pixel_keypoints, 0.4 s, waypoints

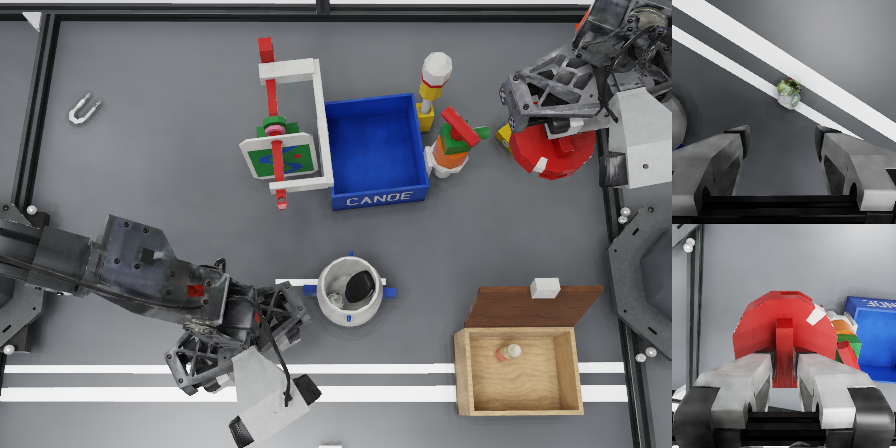R 233 -98 639, 2 29 96, -98 20 -5, 12. L -95 157 725, 9 42 90, -85 50 -15, 50. Camera 821, -1 -29 -96

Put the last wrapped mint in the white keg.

R769268500732358499714362500 L393668509391732507446685506
